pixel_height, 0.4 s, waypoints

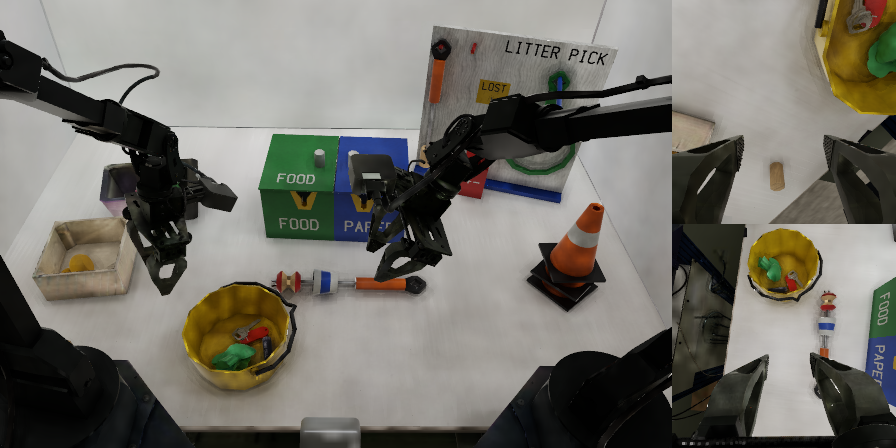R 54 525 467, -50 86 -7, -11 1 99, 47. L -268 588 497, -16 96 -21, 53 -10 -84, 65. Camera 697, 0 70 72, 100 0 0

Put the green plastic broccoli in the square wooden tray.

R378260172500500500501 L219310106494477496501
